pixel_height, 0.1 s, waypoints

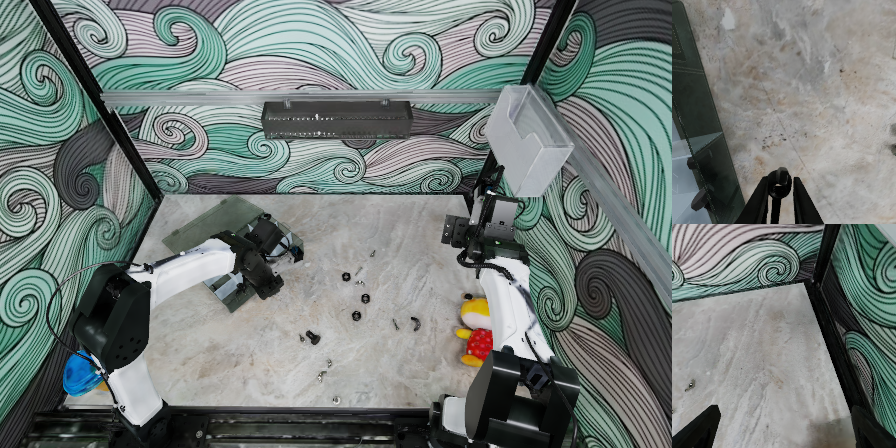R 320 621 506, 16 64 76, 98 0 -21, 92. L -173 784 441, 17 97 17, 58 4 -81, 18. Camera 866, -1 76 64, 100 1 0

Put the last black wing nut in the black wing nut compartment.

R470229245501500500500 L267278105508496495482
